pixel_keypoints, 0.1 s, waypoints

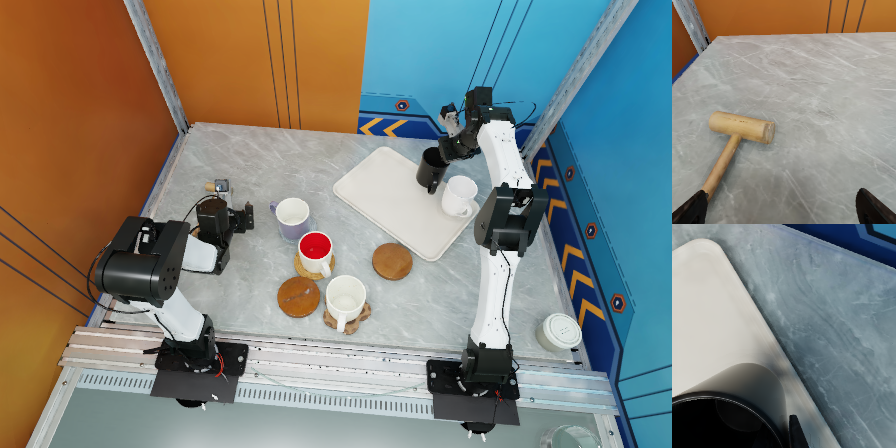R 308 -191 1028, -15 14 98, 96 -23 18, 10. L -288 -51 991, -8 -54 84, 99 1 11, 93. Camera 867, 3 -56 -83

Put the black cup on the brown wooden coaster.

R630375499605399500612396498 L387509500
